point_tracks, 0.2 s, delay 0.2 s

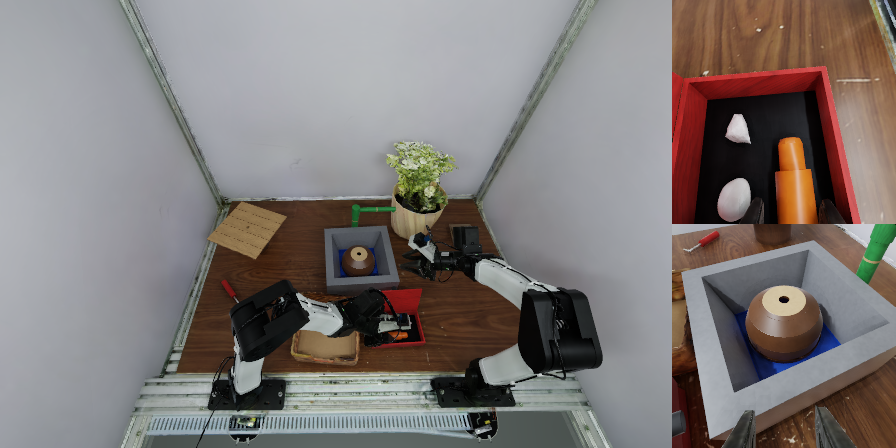R 221 117 849, -82 7 57, 36 -71 60, 40. L 171 338 827, 73 46 50, -6 77 -63, 35. Camera 873, -1 -65 -76
0: (445.9, 261.6, 0.781)
1: (404.0, 268.7, 0.831)
2: (407.8, 253.8, 0.867)
10: (365.0, 322.9, 0.767)
11: (392.2, 343.2, 0.809)
12: (390.9, 324.8, 0.844)

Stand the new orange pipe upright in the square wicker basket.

0: (445.9, 261.6, 0.781)
1: (404.0, 268.8, 0.831)
2: (407.8, 253.7, 0.867)
10: (364.5, 323.4, 0.769)
11: (391.2, 339.7, 0.818)
12: (390.5, 330.0, 0.837)
